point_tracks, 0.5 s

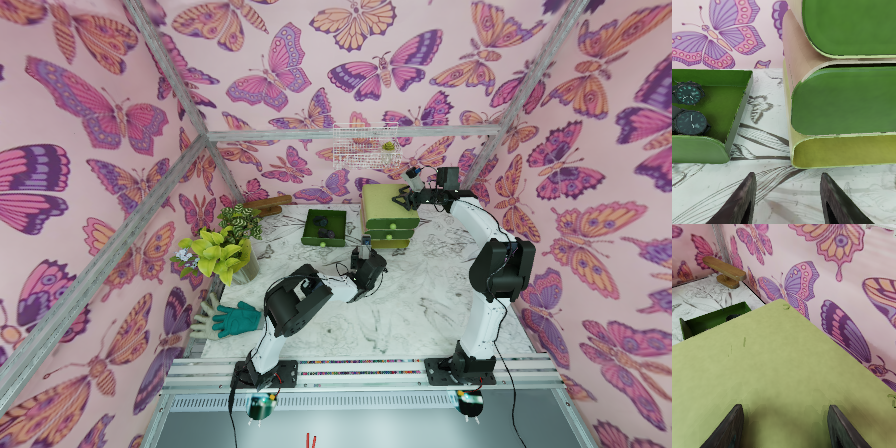R 250 -115 814, -71 -14 69, 60 -63 49, 59. L 111 100 831, 7 -53 84, 100 3 -6, 46. Camera 797, -2 -64 -77
0: (429.4, 196.4, 0.731)
1: (394.0, 200.8, 0.795)
2: (402.9, 189.7, 0.833)
10: (364.8, 269.8, 0.730)
11: (371.5, 248.9, 0.829)
12: (355.1, 248.3, 0.833)

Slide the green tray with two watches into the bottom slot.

0: (428.6, 198.2, 0.738)
1: (393.6, 203.4, 0.801)
2: (402.2, 192.4, 0.842)
10: (344.6, 269.4, 0.734)
11: (355.6, 248.9, 0.830)
12: (339.5, 247.4, 0.837)
